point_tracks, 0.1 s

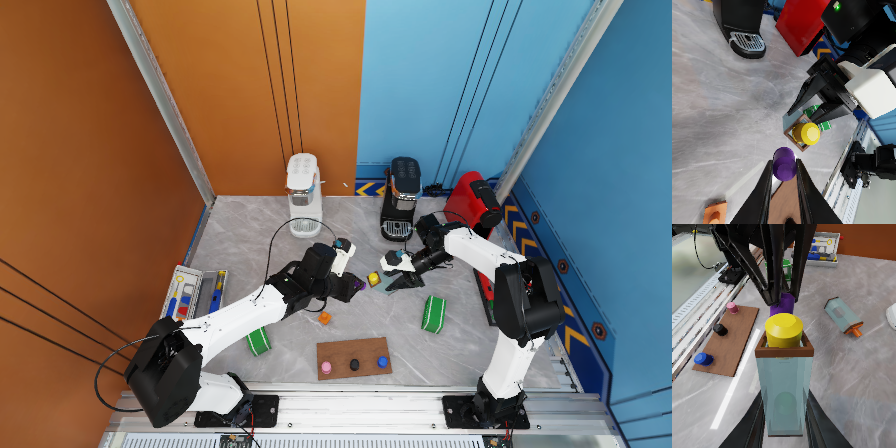R 145 166 847, -77 54 34, -25 -74 62, 36. L 55 159 799, 70 10 71, 70 12 -71, 24. Camera 877, 0 -64 -76
0: (423.8, 261.2, 0.806)
1: (390.6, 291.1, 0.830)
2: (383.6, 274.1, 0.864)
10: (323.9, 285.1, 0.714)
11: (362.9, 285.4, 0.783)
12: (350.7, 281.3, 0.814)

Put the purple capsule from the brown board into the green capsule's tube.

0: (423.9, 261.2, 0.809)
1: (388.7, 285.7, 0.843)
2: (386.2, 279.6, 0.856)
10: (324.0, 285.1, 0.714)
11: (359.5, 284.3, 0.792)
12: (354.0, 282.3, 0.806)
